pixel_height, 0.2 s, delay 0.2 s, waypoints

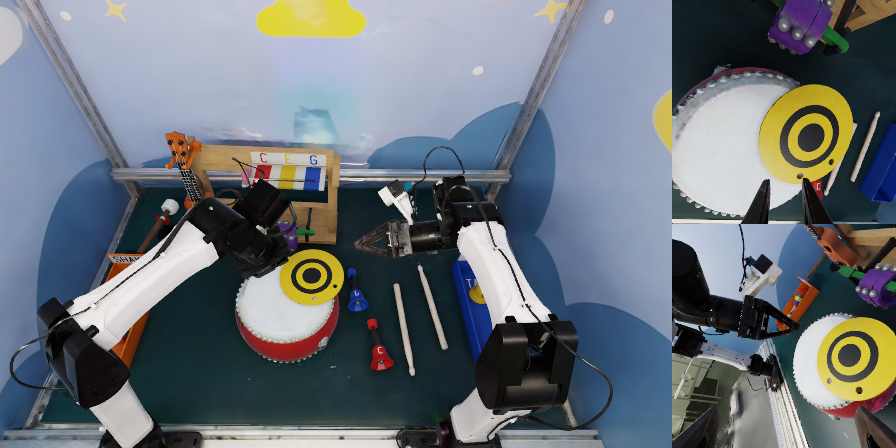R 65 594 438, -95 29 5, 27 79 56, 95. L -117 665 444, 21 92 33, 86 -33 38, 23. Camera 893, 1 77 64, 100 -1 0

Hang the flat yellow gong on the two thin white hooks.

R366246278551491508458 L262238271543515514477
